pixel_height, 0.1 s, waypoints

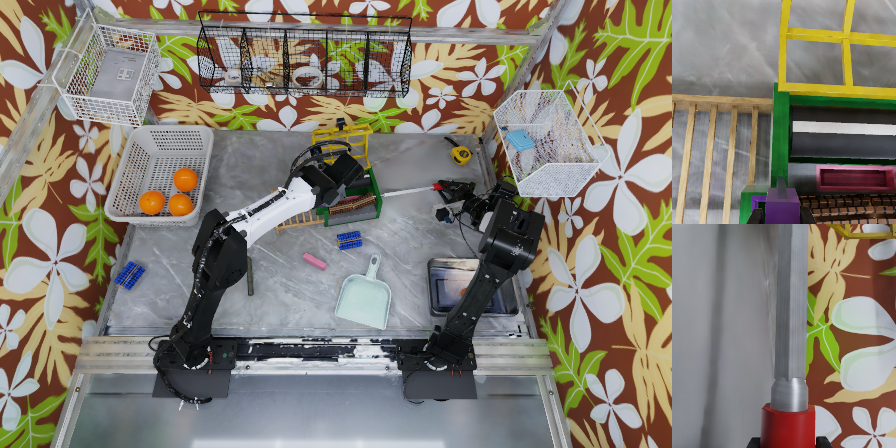R 345 910 649, -67 20 72, -5 -97 22, 24. L -19 836 583, -9 78 62, 98 -5 20, 14. Camera 981, 2 87 49, 100 -2 0

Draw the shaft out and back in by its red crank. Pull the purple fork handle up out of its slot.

R443187071499502501494 L321197124491502503494
